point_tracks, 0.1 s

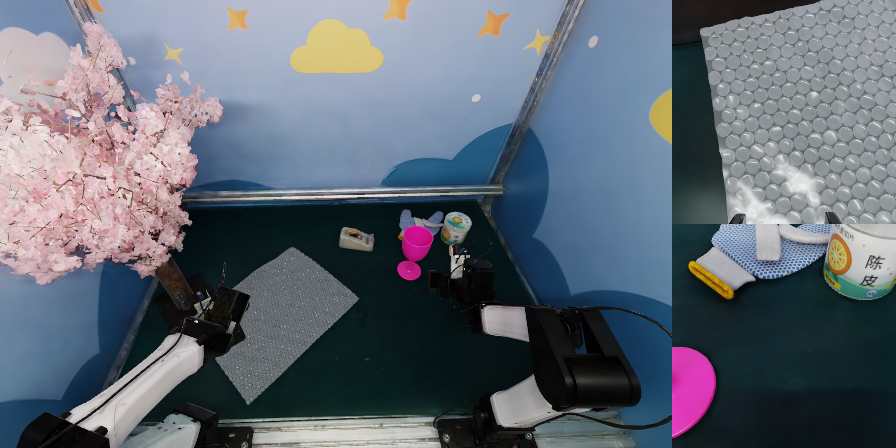R 325 144 892, -1 -23 97, 100 -3 0, 97. L -294 282 778, -32 28 91, 83 -38 41, 35. Camera 812, -1 -70 -72
0: (465.0, 292.2, 0.775)
1: (427.5, 274.3, 0.892)
2: (467.9, 273.0, 0.892)
10: (218.9, 338.2, 0.669)
11: (230.8, 329.6, 0.789)
12: (209.4, 341.1, 0.767)

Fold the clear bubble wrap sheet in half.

10: (217.0, 342.6, 0.662)
11: (224.8, 337.6, 0.778)
12: (203.6, 350.9, 0.750)
